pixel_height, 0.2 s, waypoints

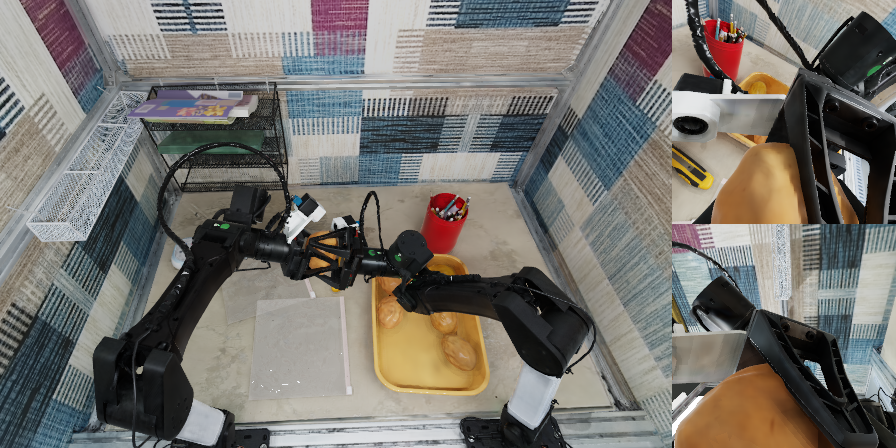R -43 603 417, -98 -18 0, -18 98 -9, 79. L -20 613 423, 90 42 10, 28 -40 -87, 63. Camera 885, 0 77 64, 100 0 0

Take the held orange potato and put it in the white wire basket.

R314255281498501500515 L325256273502500501467
